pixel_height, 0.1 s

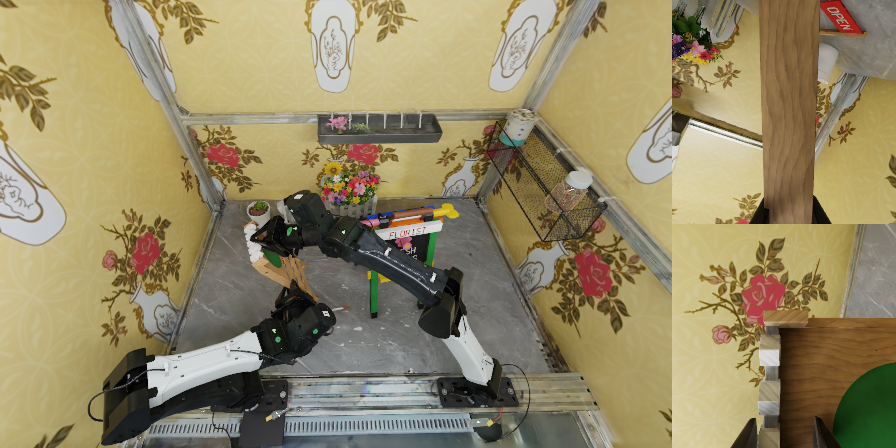R -199 553 421, -90 40 19, 43 90 11, 33. L -133 688 368, -23 25 94, -83 45 -33, 22. Camera 889, -1 76 65, 100 1 0

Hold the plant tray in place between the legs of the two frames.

R259240343501499501501 L291286201500500500478
